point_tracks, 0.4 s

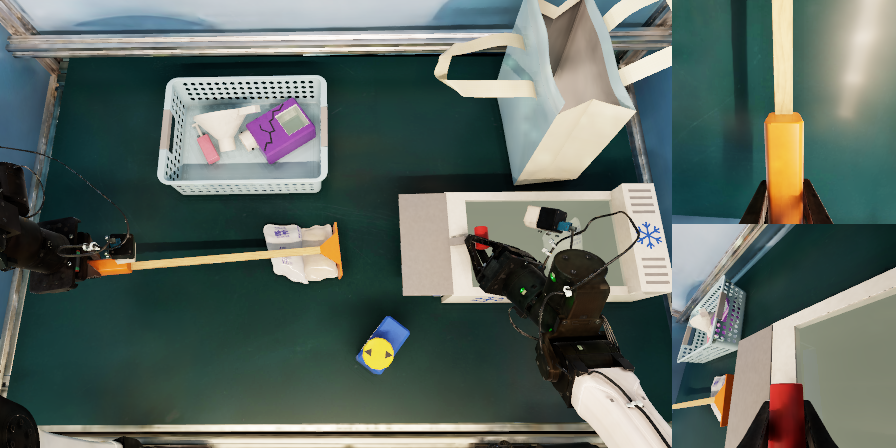R 226 32 768, -44 -56 70, 75 19 63, 20. L -388 67 766, 16 28 95, 11 95 -30, 22. Camera 853, -1 -29 -96
0: (532.4, 293.8, 0.684)
1: (470.5, 242.0, 0.756)
2: (484.7, 246.0, 0.781)
10: (35.5, 249.0, 0.653)
11: (91.8, 279.1, 0.760)
12: (92.8, 253.4, 0.773)

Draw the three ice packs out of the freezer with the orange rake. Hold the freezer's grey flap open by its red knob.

0: (537.5, 292.4, 0.682)
1: (480.5, 238.9, 0.758)
2: (487.3, 241.3, 0.771)
10: (23.7, 261.0, 0.639)
11: (79.3, 284.2, 0.749)
12: (79.4, 271.7, 0.756)
